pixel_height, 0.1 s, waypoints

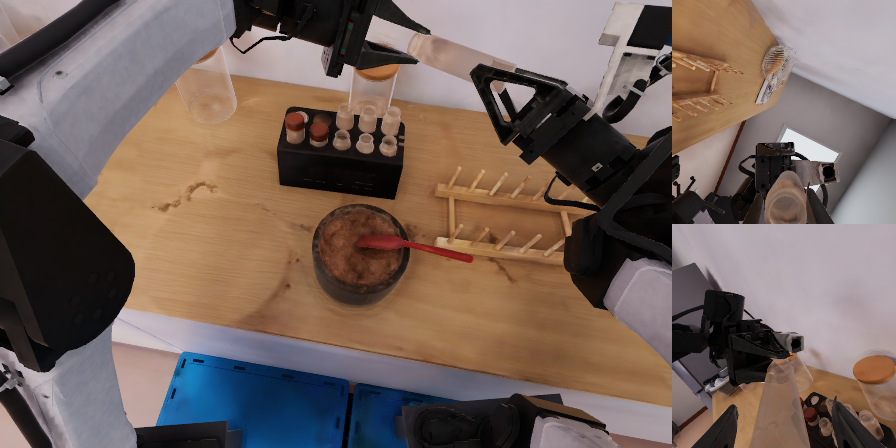R 169 251 306, -68 -14 72, 58 50 65, 61. L 93 257 359, 96 27 -1, 25 -88 41, 24. Camera 556, 3 89 46, 100 -4 0

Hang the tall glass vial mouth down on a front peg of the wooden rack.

R494075306501499499499 L411044299499500500493
